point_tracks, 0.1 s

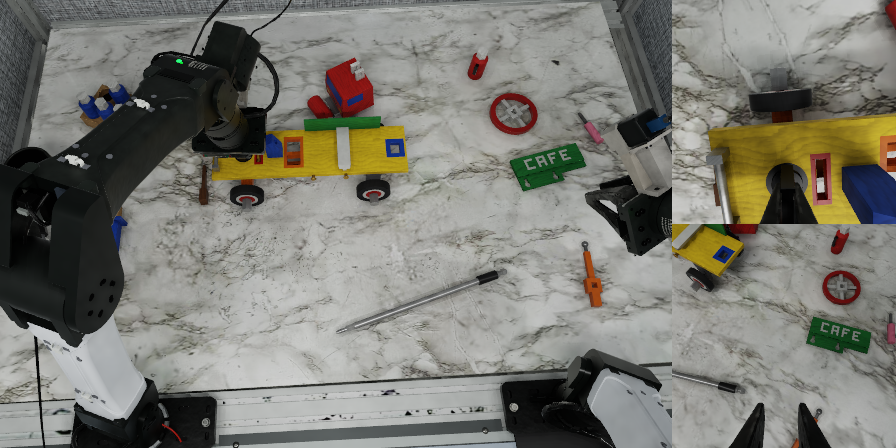R 330 -36 635, -35 -24 91, 85 -50 20, 23. L -150 -123 807, 2 11 99, 100 3 -2, 8. Camera 790, -1 -38 -93
0: (696.9, 216.7, 0.526)
1: (588.4, 203.6, 0.631)
2: (614.1, 186.9, 0.639)
10: (223.3, 122.7, 0.688)
11: (249.9, 146.2, 0.807)
12: (232.4, 145.8, 0.807)

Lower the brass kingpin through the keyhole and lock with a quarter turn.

0: (697.0, 216.7, 0.526)
1: (588.3, 203.7, 0.631)
2: (614.3, 186.8, 0.639)
10: (219.6, 121.1, 0.688)
11: (247.6, 147.0, 0.806)
12: (235.5, 144.6, 0.808)
